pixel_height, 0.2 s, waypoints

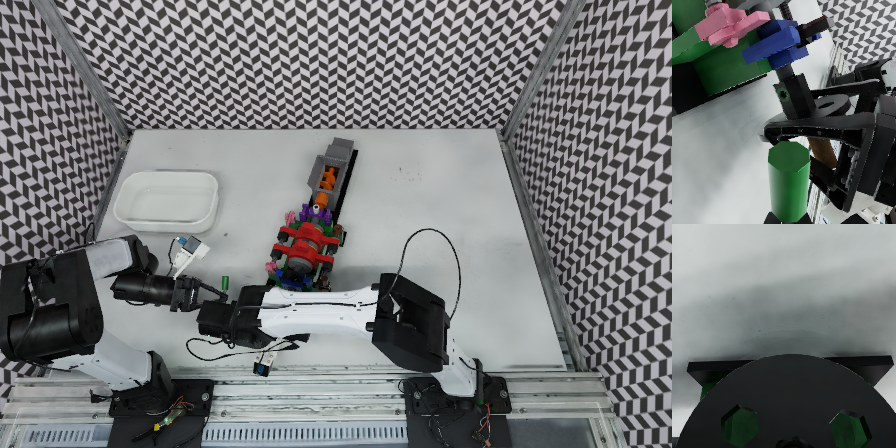R -100 805 278, 12 86 50, -97 -2 26, 94. L -230 772 293, 95 31 -1, 28 -85 -45, 5. Camera 880, 1 85 52, 100 -1 0

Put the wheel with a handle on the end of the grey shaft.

R286306075500499500459 L221297107500499500495
